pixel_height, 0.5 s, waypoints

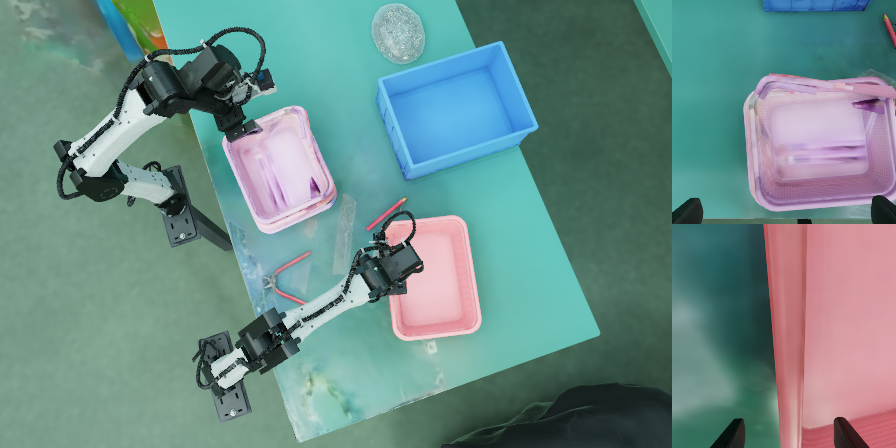R 124 1284 92, 24 97 -2, 97 -24 10, 49. L -186 1042 443, 46 87 18, 33 2 -94, 94. Camera 1362, 0 98 19, 100 0 0

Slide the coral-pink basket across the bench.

R390282064504497500501 L250110320
